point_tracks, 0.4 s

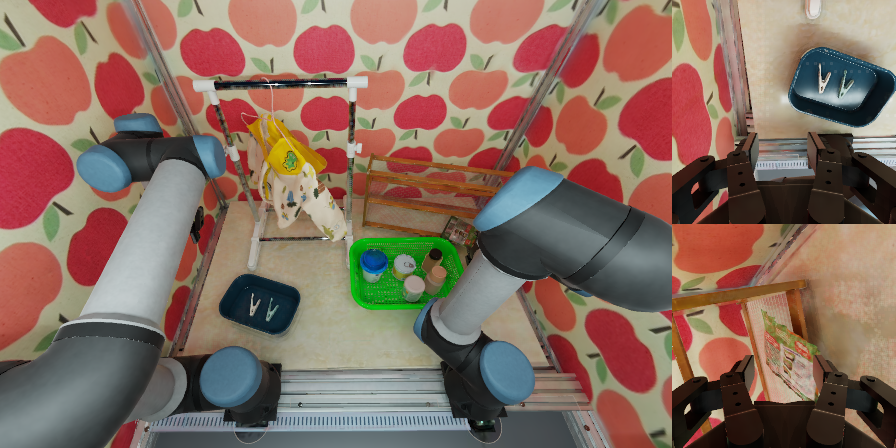R 500 64 986, 23 -26 94, -30 89 33, 52. L -395 34 713, 2 82 57, 100 -2 -1, 44. Camera 893, -2 -65 -76
0: (483.0, 253.9, 0.873)
1: (478.7, 233.0, 0.974)
2: (469.4, 250.3, 0.998)
10: (168.1, 196.9, 0.645)
11: (197.2, 236.9, 0.713)
12: (173.0, 237.3, 0.713)

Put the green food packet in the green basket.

0: (477.5, 254.1, 0.888)
1: (470.3, 234.6, 0.994)
2: (465.6, 253.1, 1.011)
10: (168.0, 196.8, 0.645)
11: (197.2, 236.8, 0.713)
12: (172.9, 237.2, 0.713)
